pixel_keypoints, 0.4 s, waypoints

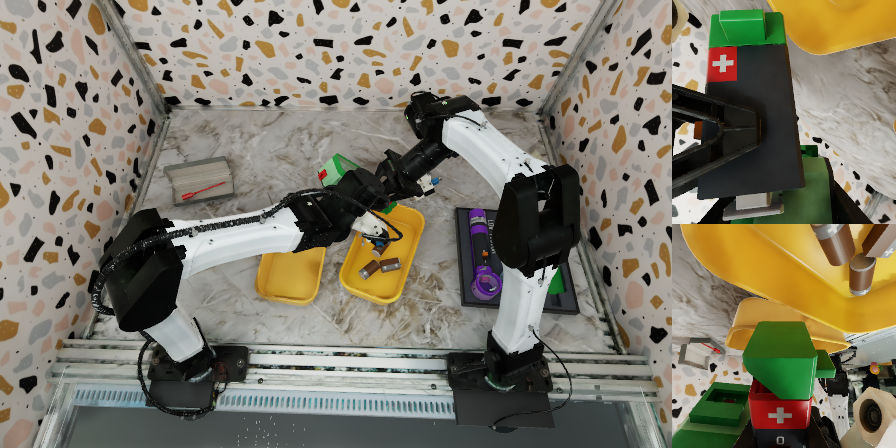R 83 -58 809, -66 54 52, 29 82 -49, 27. L 36 -74 806, 21 -42 88, -70 57 43, 55. Camera 842, -2 -50 -87

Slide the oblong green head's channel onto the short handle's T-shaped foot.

R583412508537459500543475506 L507477481510456479530428482
